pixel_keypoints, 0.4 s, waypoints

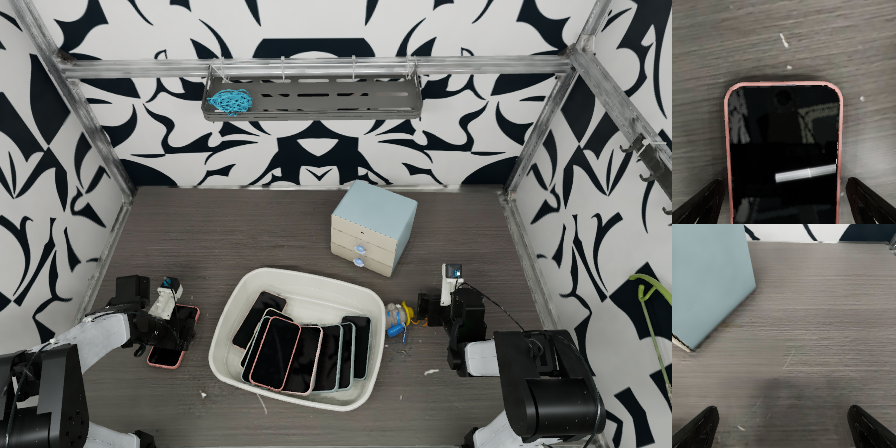R 252 166 965, -2 -34 94, 100 -2 1, 91. L -377 253 937, 6 33 94, 99 11 -10, 90. Camera 910, 0 -62 -78

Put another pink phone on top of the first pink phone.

R619646500 L313652498363661499316649500
